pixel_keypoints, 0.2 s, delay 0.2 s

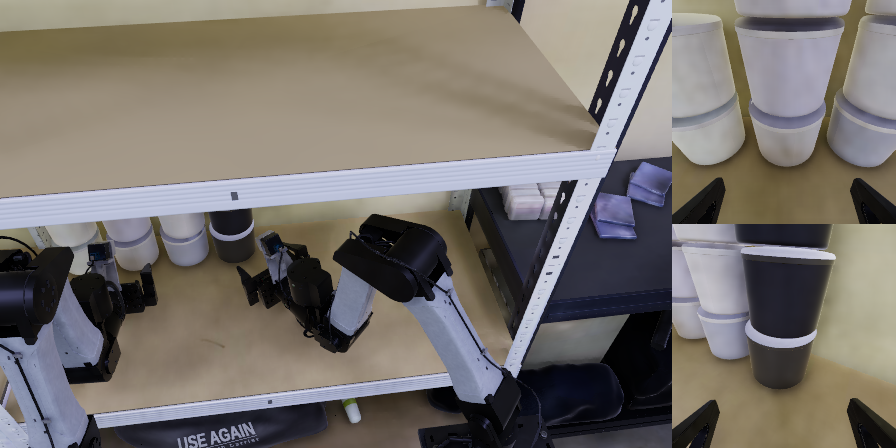R -144 69 1085, -59 -48 65, 80 -47 38, 95. L -409 92 1059, -12 -51 85, 99 -8 9, 94. Camera 880, 0 -71 -70

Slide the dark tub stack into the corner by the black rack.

R455601515397572512446532515 L274631500320567500256575500
